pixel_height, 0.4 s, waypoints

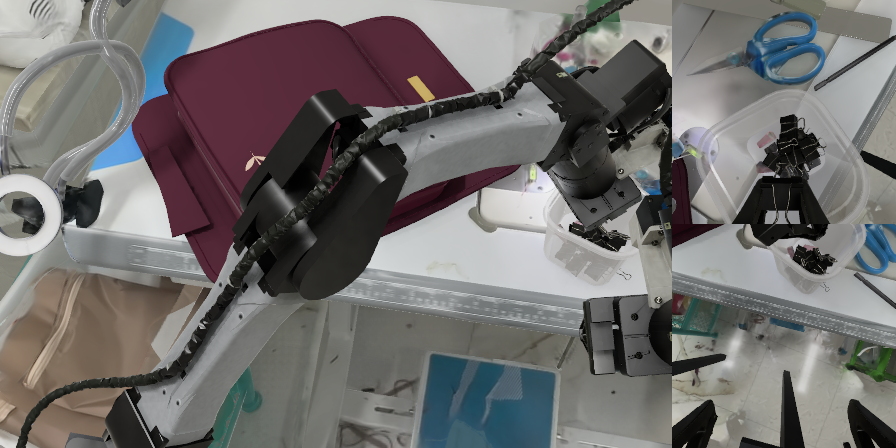R 277 658 344, -4 88 48, 100 0 8, 93. L 296 718 534, 45 87 22, 37 5 -93, 24. Camera 821, 0 82 58, 100 0 0

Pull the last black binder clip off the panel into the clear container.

R638330163500500500500 L600216072500500500515
